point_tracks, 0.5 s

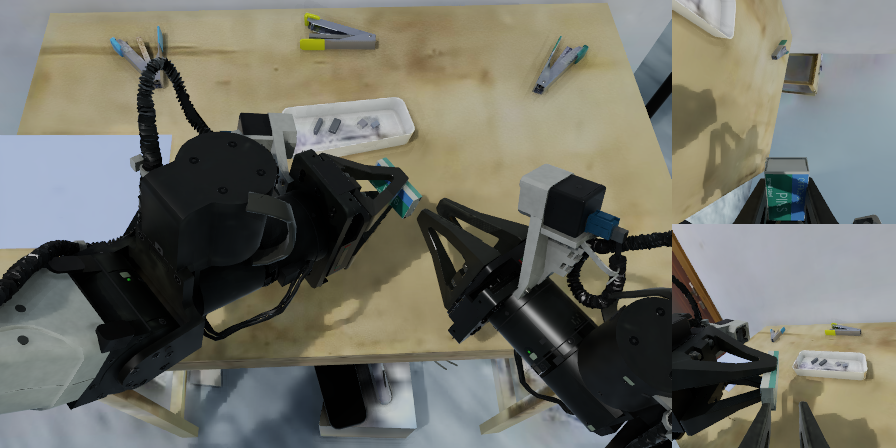R 88 -5 465, -60 -71 37, 76 -37 54, 20. L 44 -29 474, 77 -34 54, 26 -60 -75, 25. Camera 555, 1 -45 -89
0: (546.3, 328.6, 0.420)
1: (424.2, 226.6, 0.454)
2: (455.6, 209.4, 0.476)
10: (271.0, 240.5, 0.408)
11: (396.2, 172.2, 0.457)
12: (378.5, 206.6, 0.491)

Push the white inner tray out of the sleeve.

0: (547.2, 329.0, 0.421)
1: (424.5, 227.9, 0.456)
2: (456.7, 210.3, 0.478)
10: (281.0, 250.4, 0.404)
11: (408.0, 184.6, 0.453)
12: (390.4, 215.8, 0.484)
